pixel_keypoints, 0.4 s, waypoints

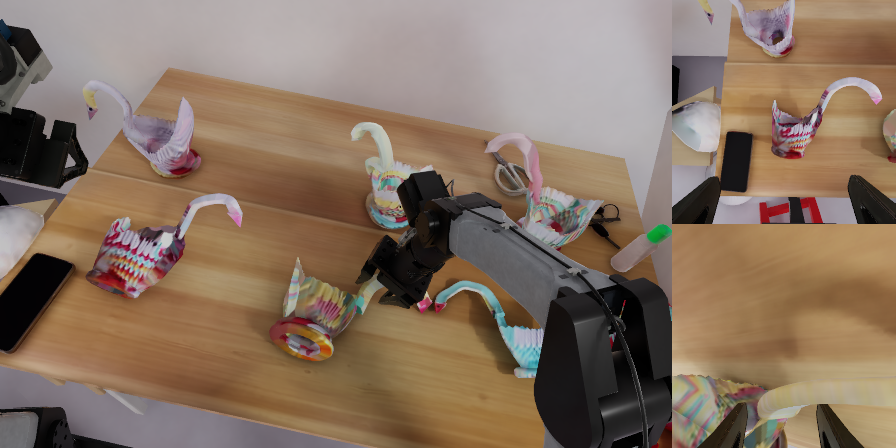R 63 110 737, -48 49 72, 76 64 7, 51. L -339 -76 495, 0 10 100, 98 19 -2, 92. Camera 715, 10 -56 -82

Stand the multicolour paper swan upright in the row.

R575555517516580512548621514
